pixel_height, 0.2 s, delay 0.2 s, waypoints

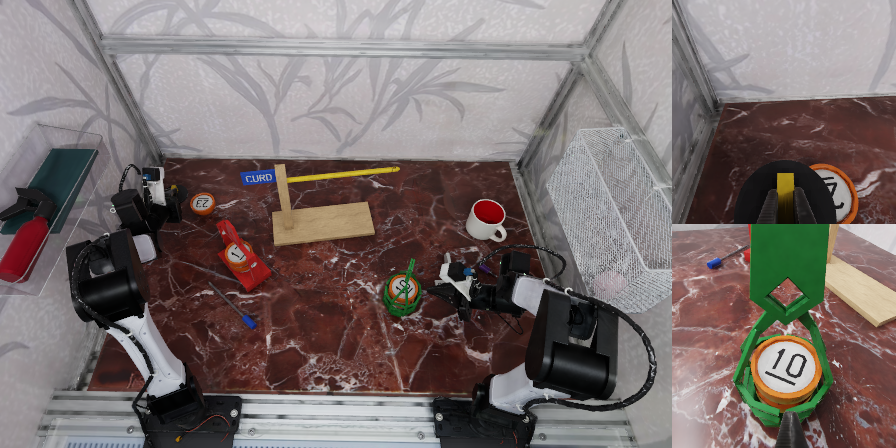R 229 853 400, -86 40 31, 33 -3 94, 0. L -427 824 666, 6 33 94, 100 1 -7, 10. Camera 945, 1 82 57, 100 -1 0

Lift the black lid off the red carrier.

R432290100498500507500 L167186101498493499490
